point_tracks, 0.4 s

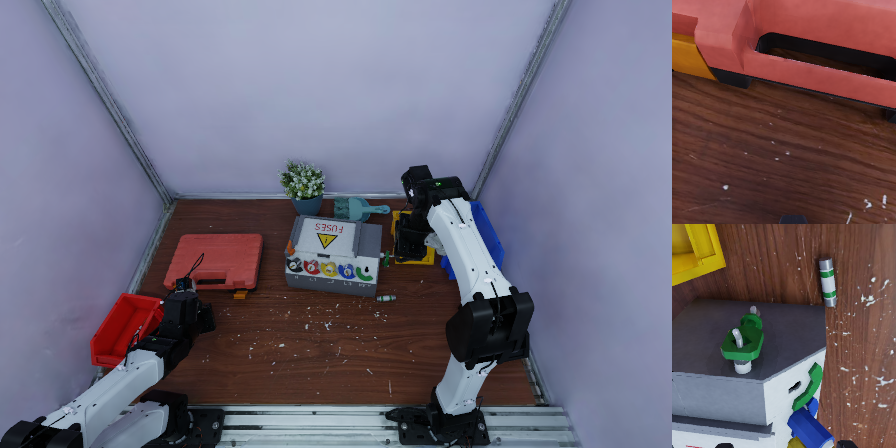R 162 66 794, -13 51 85, -15 84 -52, 46. L -371 239 876, -16 -9 98, 97 -20 14, 0. Camera 877, -1 -64 -77
0: (417.7, 226.4, 0.692)
1: (401.3, 239.3, 0.812)
2: (400.2, 262.4, 0.777)
10: (188.4, 328.7, 0.759)
11: (204.8, 310.0, 0.878)
12: (197.3, 311.8, 0.875)

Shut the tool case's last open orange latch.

0: (417.7, 226.4, 0.692)
1: (401.4, 239.1, 0.812)
2: (400.1, 262.5, 0.777)
10: (203.5, 326.8, 0.756)
11: (222.3, 307.0, 0.875)
12: (214.9, 307.9, 0.874)
